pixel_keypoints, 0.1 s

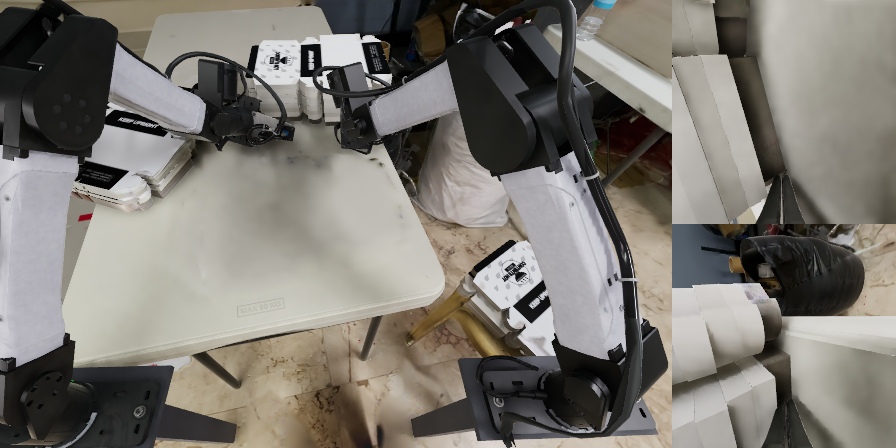R 47 -240 731, 5 -33 94, -1 94 33, 0. L -179 -249 736, 24 -31 92, -23 90 37, 0. Camera 460, 2 -59 -81

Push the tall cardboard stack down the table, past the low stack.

R520351522520340516519353517 L399346500
